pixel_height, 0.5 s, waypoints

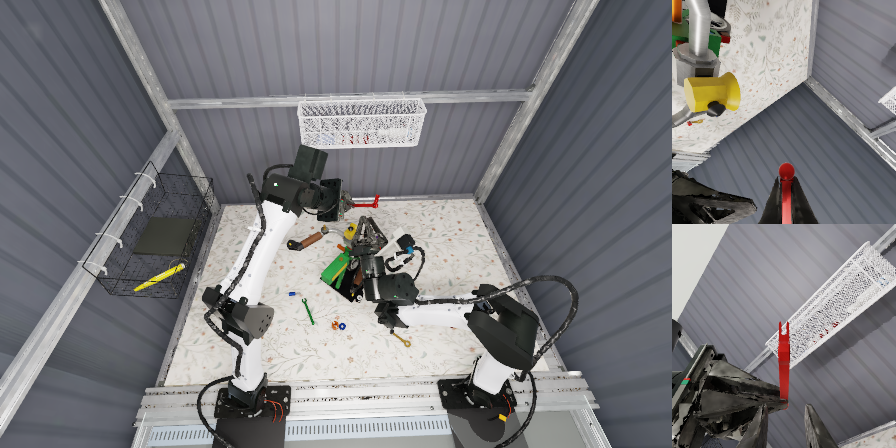R 71 542 456, -10 -44 89, 65 65 39, 27. L 32 537 506, 65 65 41, 9 -59 80, 7. Camera 898, -1 77 64, 100 1 0

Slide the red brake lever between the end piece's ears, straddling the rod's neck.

R363207372501500499499 L350205361500500500493
